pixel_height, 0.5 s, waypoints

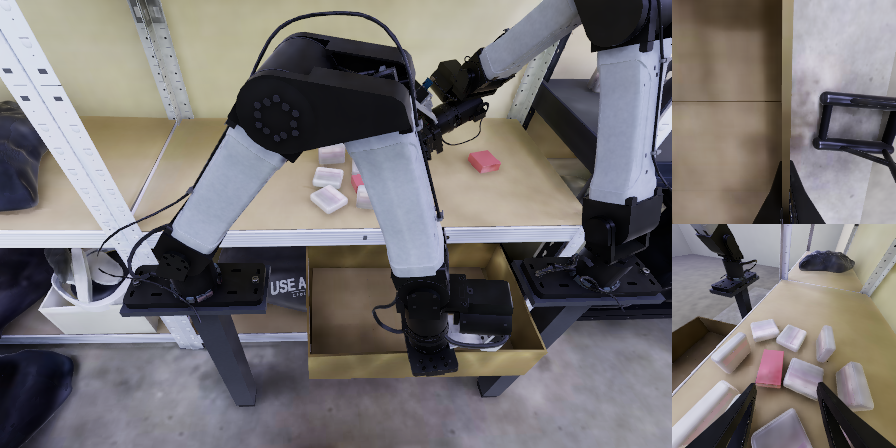R 123 410 623, -87 40 -28, -34 -7 94, 63. L 169 574 246, 23 97 0, 4 -1 -100, 5. Camera 961, 2 72 70, 100 -2 0

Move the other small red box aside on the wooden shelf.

R387154546494495491501 L429361387500500500495
